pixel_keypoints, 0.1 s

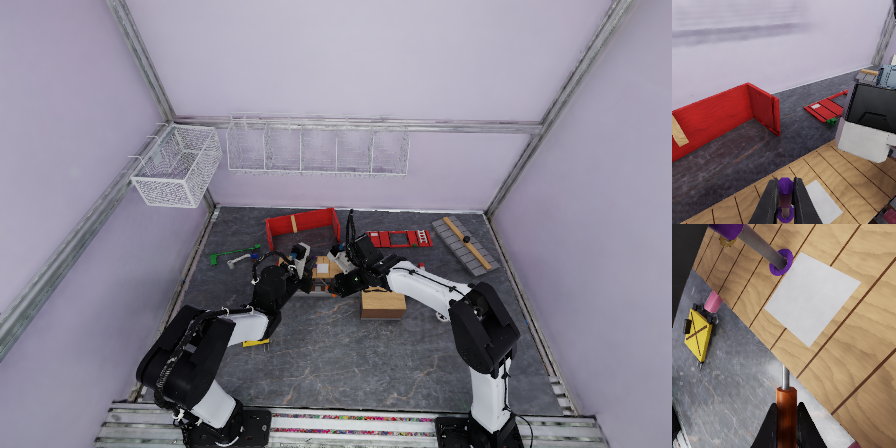R -11 198 850, -66 41 63, 66 -8 75, 13. L -72 109 843, 50 -51 70, 86 40 -32, 10. Camera 859, 1 -64 -77

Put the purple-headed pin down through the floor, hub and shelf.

R525580500494598506499596495 L452597503479561509473556505
